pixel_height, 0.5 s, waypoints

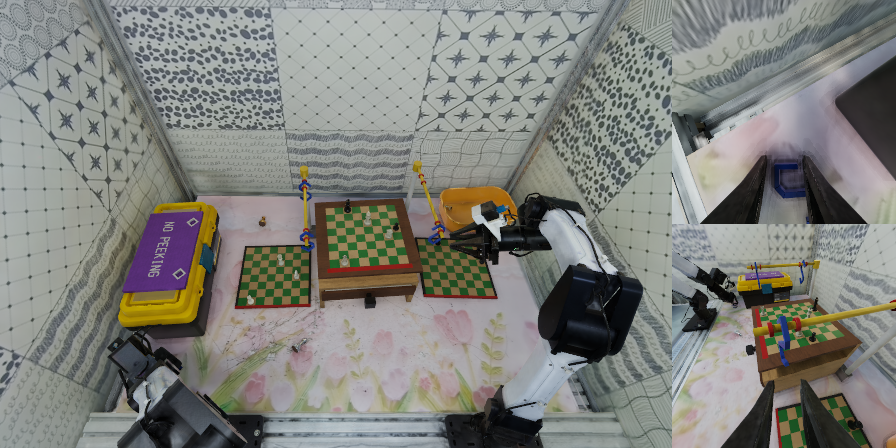R 291 632 463, -92 35 20, 21 0 98, 25. L -445 863 230, -49 82 30, 52 1 85, 36. Camera 879, 1 78 63, 100 -1 0

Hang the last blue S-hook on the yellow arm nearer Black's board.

R456241247500500500501 L153371015500500500464
